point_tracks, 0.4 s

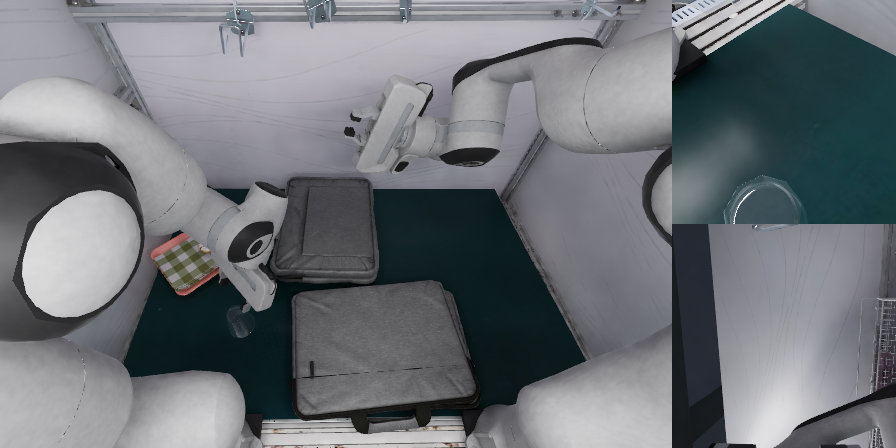R 33 -187 581, -93 -4 -36, -31 62 72, 24. L -239 164 728, -40 82 40, -69 -56 46, 78. Camera 792, 0 -65 -76
0: (407.4, 133.7, 0.624)
1: (357.4, 114.3, 0.565)
2: (349.4, 134.1, 0.597)
10: (248.8, 253.5, 0.679)
11: (223.6, 280.2, 0.750)
12: (246.2, 307.6, 0.706)

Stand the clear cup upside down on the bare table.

0: (407.4, 133.8, 0.624)
1: (357.4, 114.4, 0.565)
2: (349.4, 134.2, 0.597)
10: (249.1, 253.5, 0.672)
11: (223.9, 280.5, 0.743)
12: (246.2, 308.3, 0.698)
